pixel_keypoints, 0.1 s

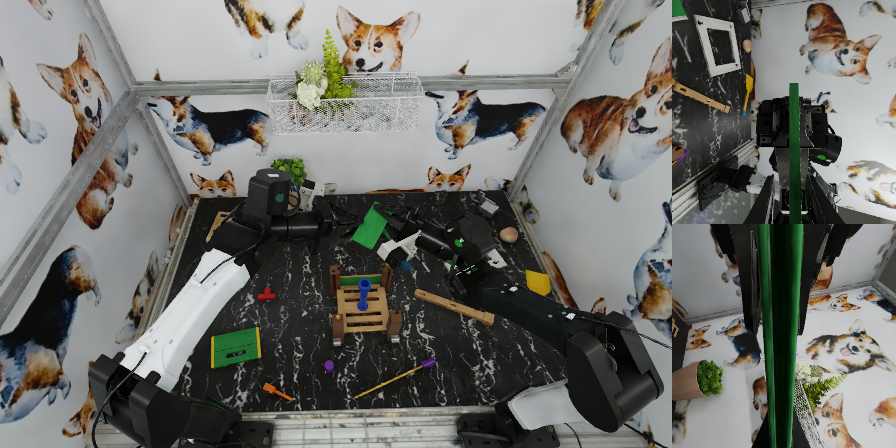R 86 -28 713, -87 -47 13, 26 -67 -70, 8. L 37 2 670, 92 -2 40, 28 -67 -69, 23. Camera 891, -1 -64 -76

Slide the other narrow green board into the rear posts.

R594522500540485496543475504 L465500505527484504521506505
